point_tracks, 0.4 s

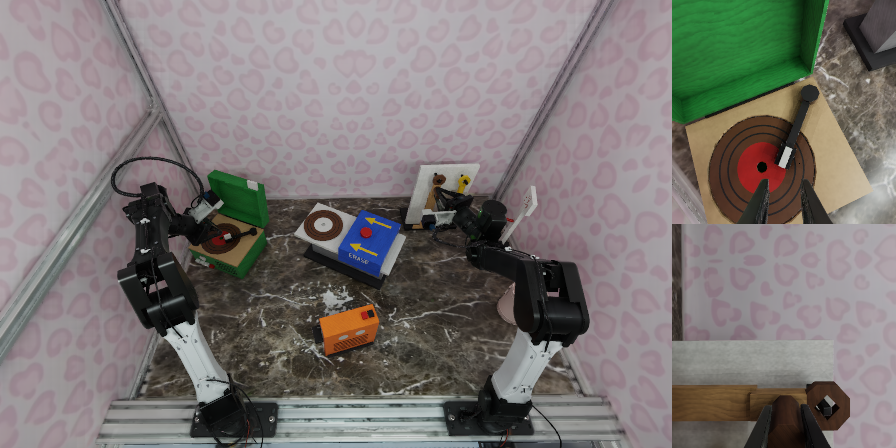R 308 -90 925, -45 -68 58, 1 -65 -76, 20. L -361 19 929, 46 13 88, 70 56 -45, 23. Camera 887, 0 -64 -77
0: (467.1, 220.9, 0.855)
1: (437.4, 198.7, 0.940)
2: (440.9, 189.0, 0.909)
10: (180.0, 225.0, 0.824)
11: (219.7, 234.3, 0.920)
12: (212.1, 226.2, 0.939)

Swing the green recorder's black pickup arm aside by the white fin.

0: (464.7, 220.5, 0.863)
1: (436.5, 196.9, 0.944)
2: (438.9, 190.2, 0.923)
10: (190.9, 229.5, 0.856)
11: (228.1, 238.2, 0.952)
12: (220.7, 230.3, 0.971)
